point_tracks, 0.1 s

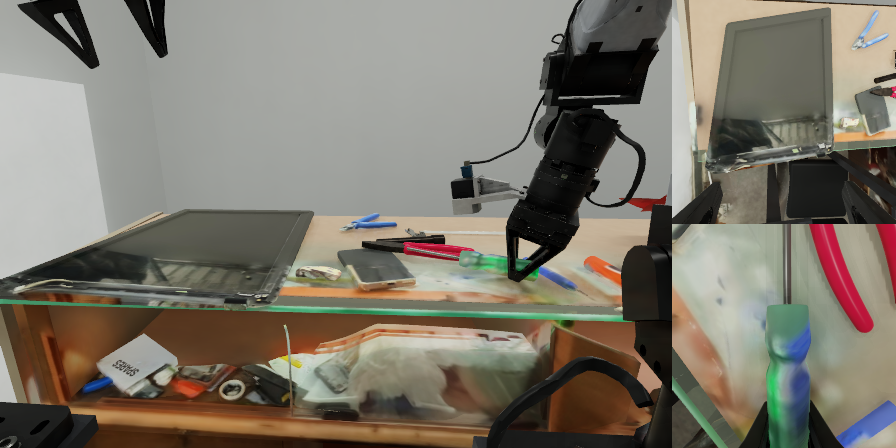R 237 58 456, -20 89 40, 54 -24 81, 25. L -248 -203 409, 14 76 63, 99 -8 -13, 87. Camera 205, -1 -96 -27
0: (560.4, 181.3, 0.408)
1: (515.9, 274.3, 0.438)
2: (520.2, 262.6, 0.474)
10: (56.8, -84.9, 0.333)
11: (166.0, 44.0, 0.402)
12: (82.6, 57.1, 0.416)

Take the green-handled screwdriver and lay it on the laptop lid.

0: (563.5, 168.4, 0.403)
1: (518.8, 259.8, 0.443)
2: (520.7, 254.9, 0.459)
10: (56.9, -85.0, 0.333)
11: (165.8, 44.0, 0.402)
12: (83.1, 56.9, 0.416)
